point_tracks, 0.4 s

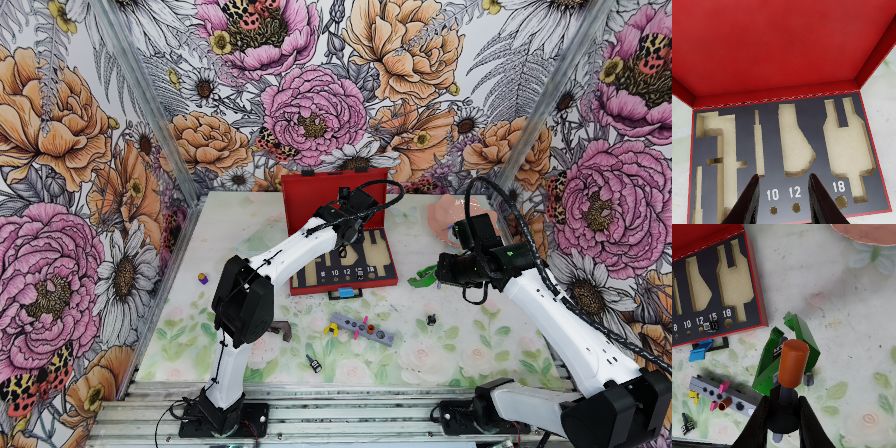R 266 124 788, -16 24 96, 97 20 12, 22. L 19 21 906, -1 3 100, 100 2 1, 35. Camera 881, 1 -65 -76
0: (470.8, 268.9, 0.674)
1: (435.3, 272.4, 0.786)
2: (451.1, 275.5, 0.791)
10: (344.4, 231.0, 0.786)
11: (352.3, 231.5, 0.907)
12: (333.1, 231.0, 0.906)

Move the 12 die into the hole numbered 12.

0: (471.5, 264.0, 0.665)
1: (435.1, 263.4, 0.778)
2: (446.3, 265.6, 0.784)
10: (364.0, 258.1, 0.795)
11: (370.6, 268.3, 0.907)
12: (351.9, 267.2, 0.909)
